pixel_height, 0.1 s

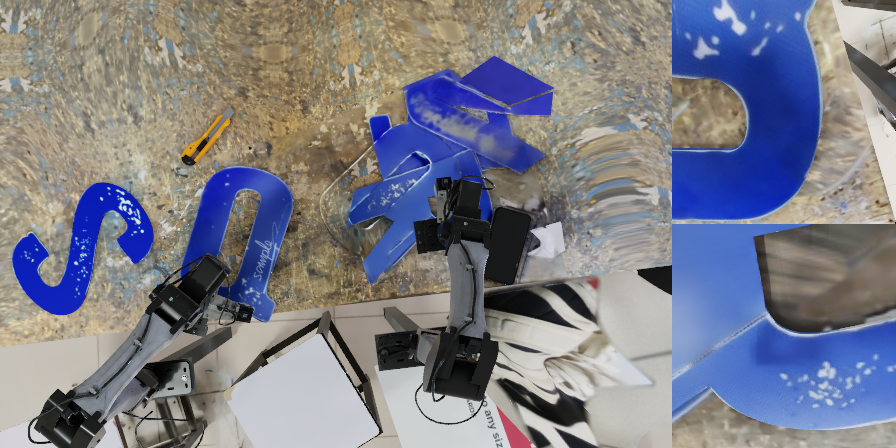R 224 1348 63, 0 100 5, 99 0 12, 91. L -285 1324 -75, 0 100 1, -26 1 -97, 91. Camera 1422, -1 100 6, 100 1 0

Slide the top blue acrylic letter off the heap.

R445237097500501501501 L203299108498501501501
